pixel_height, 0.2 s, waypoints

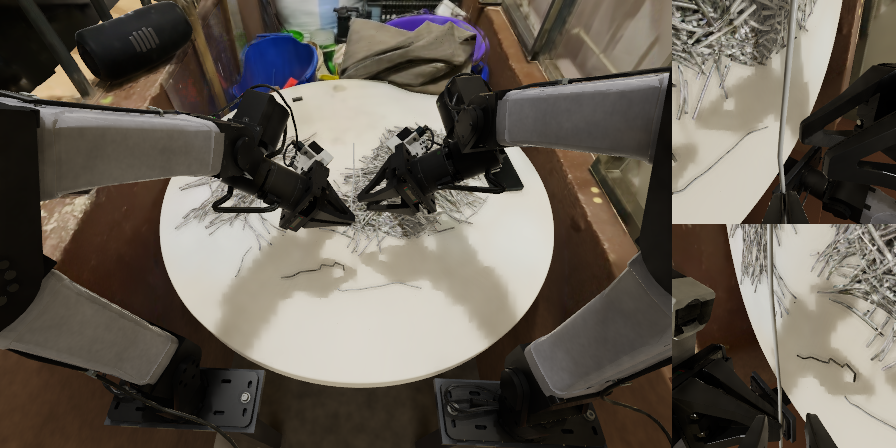R 43 414 358, -82 58 4, 58 82 -5, 24. L 5 421 329, 82 57 -5, 57 -82 -1, 4. Camera 549, -2 80 60, 100 3 0

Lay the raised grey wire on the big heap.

R361203128500500499499 L346217129500500500496
